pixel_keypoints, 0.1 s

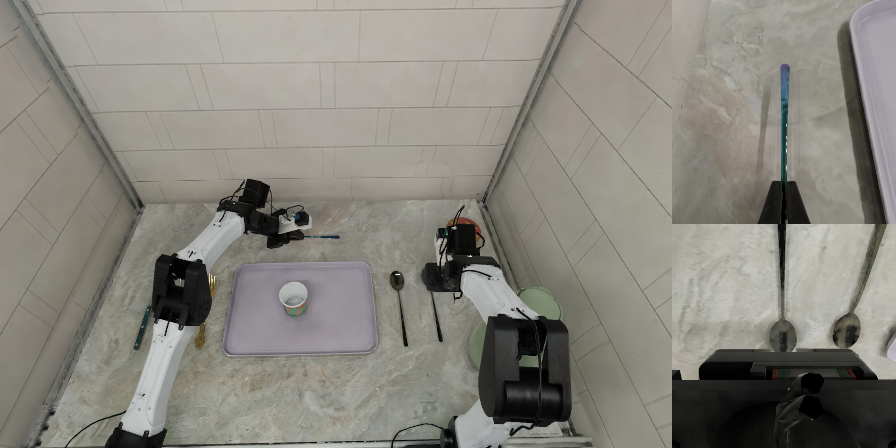R 258 139 929, -1 21 98, -100 1 -1, 24. L -106 35 1069, 70 27 66, 2 92 -40, 3. Camera 889, 0 -65 -76

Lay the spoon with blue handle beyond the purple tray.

R616578492611582493590582493 L431504507463525509464518506
